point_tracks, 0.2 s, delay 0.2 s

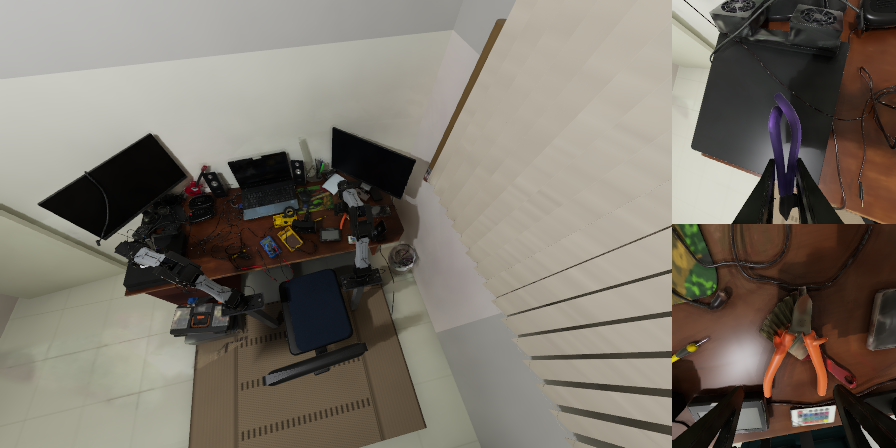R 61 -56 1390, 4 43 90, 100 -2 -3, 91. L -891 169 1188, -34 12 93, 89 -29 36, 22. Camera 1239, -1 -51 -86
0: (346.5, 204.2, 1.282)
1: (337.0, 214.6, 1.392)
2: (356.0, 214.2, 1.389)
10: (148.8, 258.0, 1.076)
11: (163.0, 256.3, 1.196)
12: (153.4, 259.2, 1.180)

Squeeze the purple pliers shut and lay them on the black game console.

0: (347.2, 202.9, 1.283)
1: (337.9, 213.0, 1.396)
2: (357.0, 212.8, 1.389)
10: (153.3, 260.0, 1.098)
11: (166.7, 259.4, 1.216)
12: (162.3, 260.6, 1.210)
